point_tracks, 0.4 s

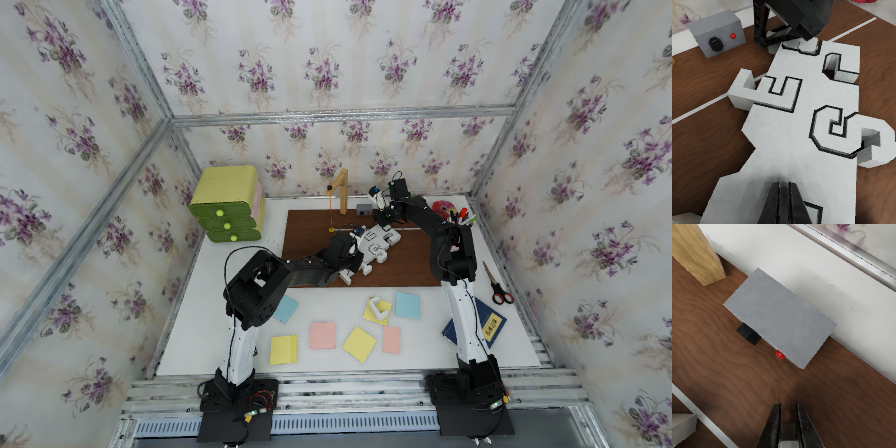R 165 -26 1099, -37 15 92, 78 -49 39, 8. L 75 99 975, 49 -15 86, 81 44 -38, 7. Camera 866, -2 -64 -77
0: (393.9, 211.9, 0.989)
1: (374.5, 219.3, 1.093)
2: (379.6, 215.9, 1.104)
10: (341.4, 260.6, 0.872)
11: (360.4, 253.5, 0.970)
12: (354.1, 249.9, 0.980)

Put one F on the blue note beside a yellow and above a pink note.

0: (395.8, 204.0, 0.955)
1: (376.0, 212.4, 1.060)
2: (380.7, 209.3, 1.070)
10: (341.4, 260.5, 0.872)
11: (360.4, 253.4, 0.970)
12: (354.2, 249.9, 0.980)
